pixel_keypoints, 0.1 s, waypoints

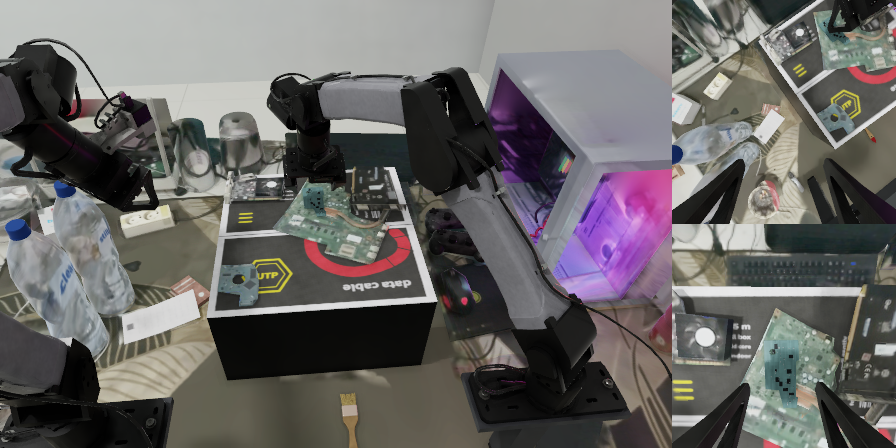R -44 -77 904, -3 46 89, 99 -7 8, 70. L -315 -48 683, 23 37 90, 86 34 -37, 86. Camera 820, 0 -73 -68

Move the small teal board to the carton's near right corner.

R478390500458446500500441500 L237394502322473501272438503
